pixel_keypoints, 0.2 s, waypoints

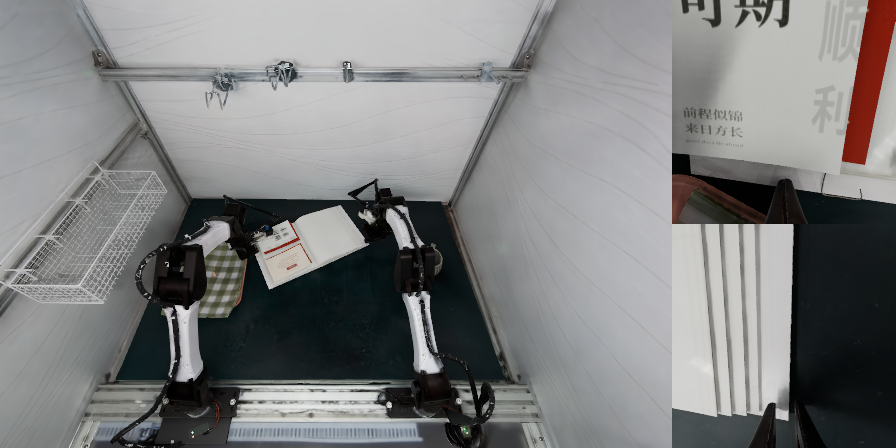R 128 63 1100, -31 51 80, 86 -22 47, 14. L -318 107 1073, 14 43 89, 51 74 -44, 0. Camera 915, 0 -63 -78

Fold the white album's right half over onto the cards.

R545503506527527503536523508 L404525506420547504418541504
